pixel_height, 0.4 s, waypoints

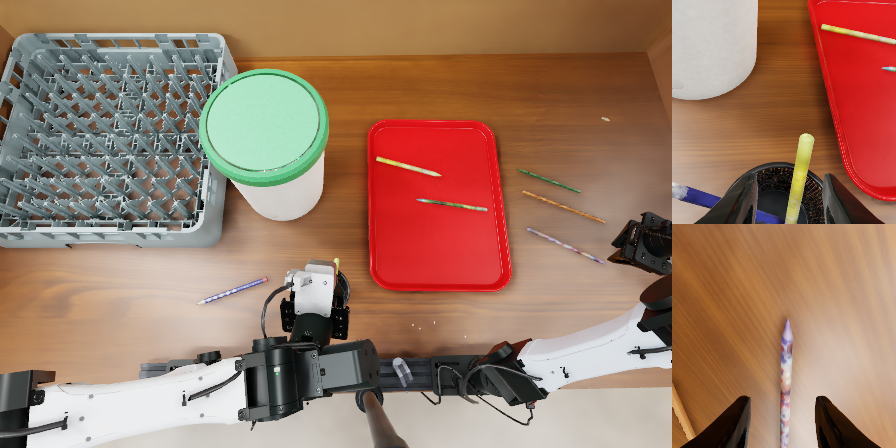R 565 719 172, -9 100 5, -45 0 -89, 33. L -20 619 98, 15 57 80, 99 -11 -11, 33. Camera 785, 0 95 31, 100 0 0

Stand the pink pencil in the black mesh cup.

R617252066500500500501 L325281171499500496501
